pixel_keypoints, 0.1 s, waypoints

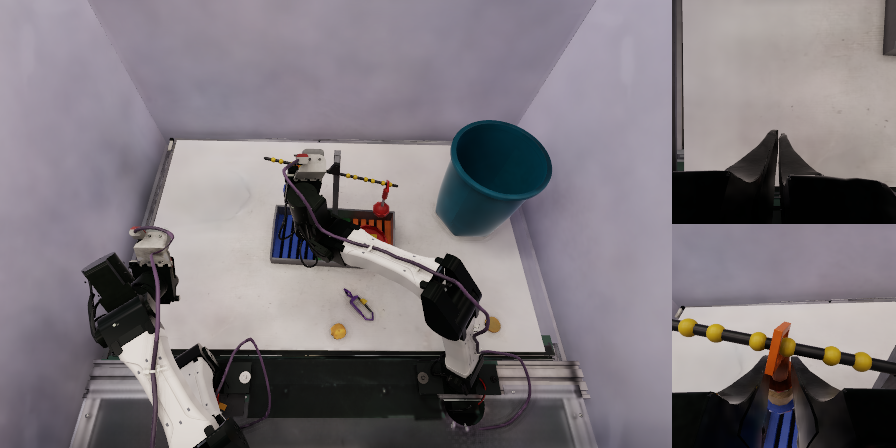R -95 -123 884, -17 -82 54, 97 -3 26, 15. L -365 121 824, -2 -34 94, 100 1 2, 0. Camera 987, 2 -49 -87

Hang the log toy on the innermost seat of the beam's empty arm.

R475487499465431510472430505 L314625499343580499334580499
